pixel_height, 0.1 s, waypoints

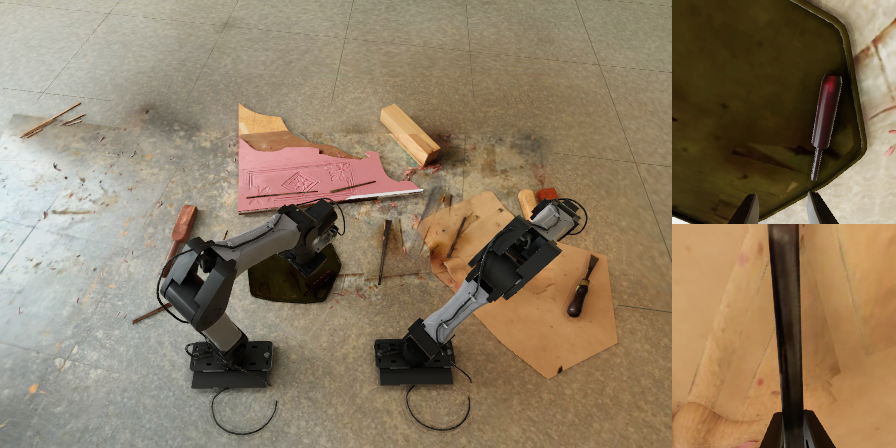R 503 909 421, 2 100 -1, 68 -2 -73, 14. L -60 895 400, 3 100 4, 74 0 -67, 31. Camera 980, 2 86 51, 100 -2 0

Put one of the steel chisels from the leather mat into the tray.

R481260092501499502486 L277258095504488498501
